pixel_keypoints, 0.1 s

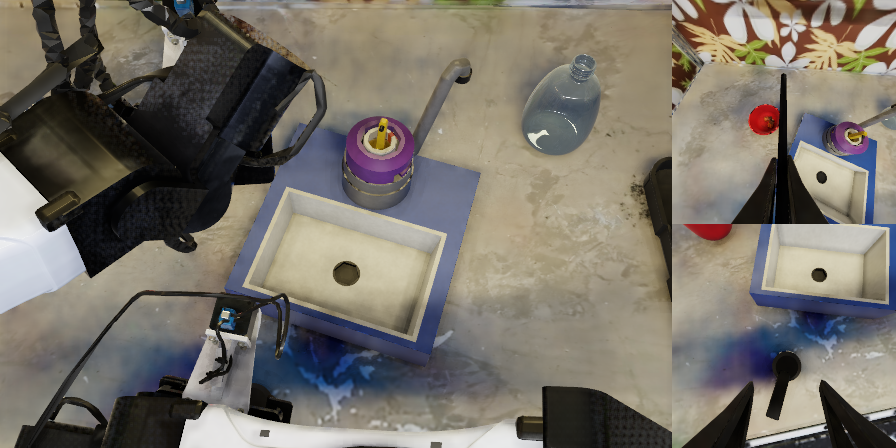R -90 166 597, 10 -4 99, 98 17 -9, 65. L -105 -89 566, -7 -36 93, 100 -7 5, 10. Camera 696, 0 -48 -88

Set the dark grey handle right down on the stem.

R366844522364767521454805513 L363400500391347499369349500
